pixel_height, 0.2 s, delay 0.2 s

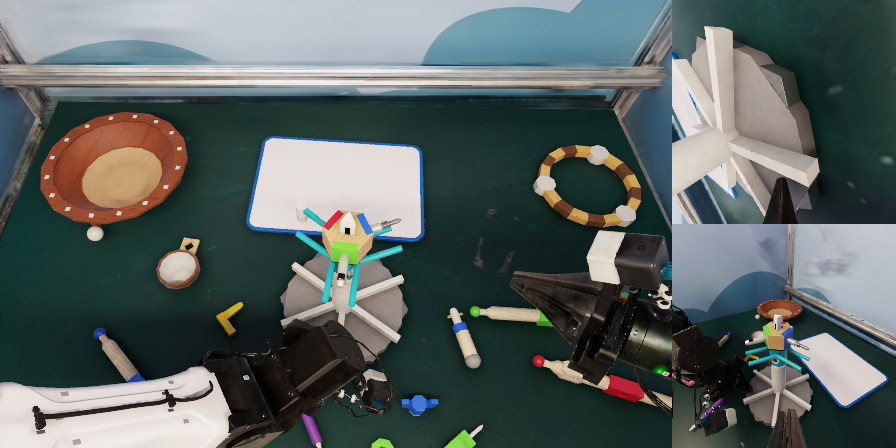R 190 432 211, -82 19 55, 55 -5 83, 0. L -15 667 230, 25 76 60, -28 65 -71, 0. Camera 703, 1 84 54, 100 -1 0

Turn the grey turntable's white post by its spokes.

R527285271500500500501 L317351027499501501500
